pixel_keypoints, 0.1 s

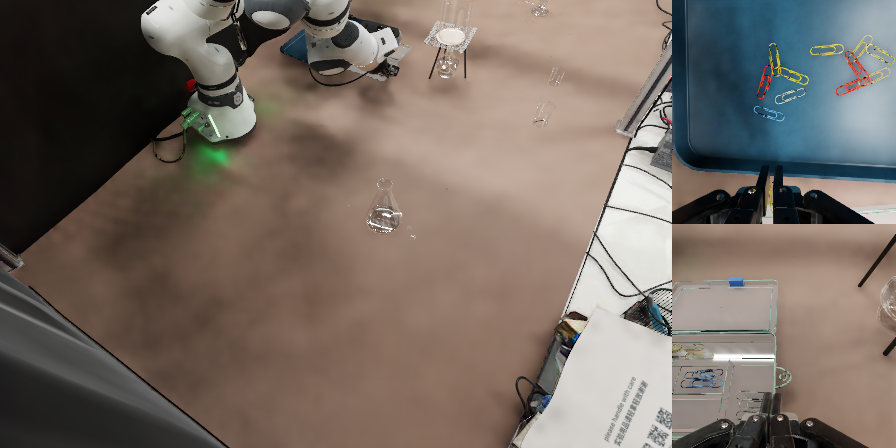R 162 -482 1377, 40 -3 91, 84 42 -35, 3. L 15 -596 1442, 8 57 82, 57 -70 43, 7. Camera 900, -7 -56 -82

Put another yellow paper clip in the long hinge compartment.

R538258500548275499552276501 L527176474529227475526231478
